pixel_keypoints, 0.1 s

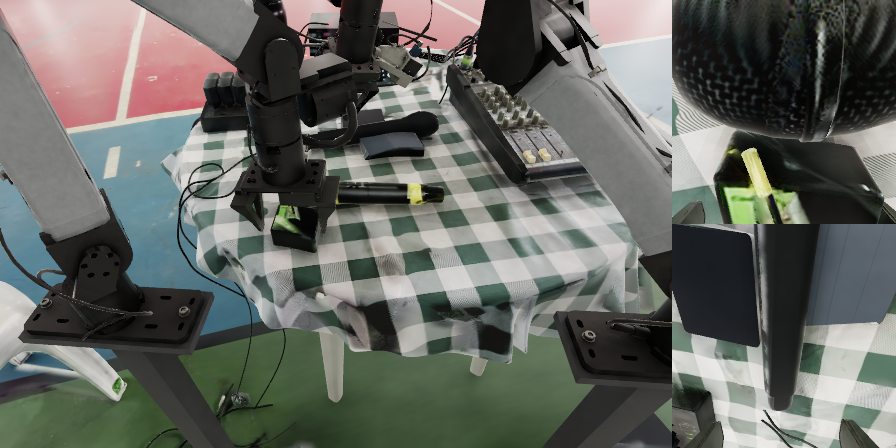R 15 -208 688, -13 62 78, 19 78 -59, 63. L -62 0 572, 5 74 67, 99 3 -11, 89. Camera 412, -5 -73 -68

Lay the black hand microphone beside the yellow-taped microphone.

R522213496504296495514338500 L443396502493506503415501501
